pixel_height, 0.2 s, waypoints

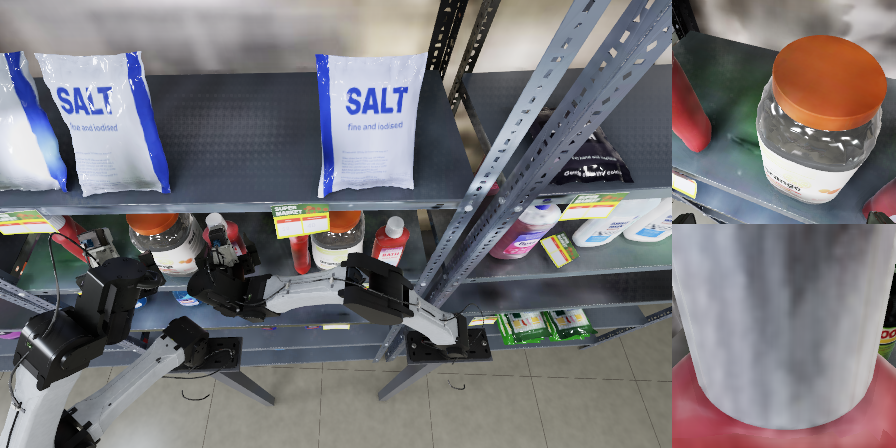R -252 762 407, -28 22 93, 96 -1 29, 87. L -393 636 293, -32 49 81, 93 -2 38, 78. Camera 1302, 1 86 52, 100 -2 0

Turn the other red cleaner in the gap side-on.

R225243538500499499497 L130263664499500500502
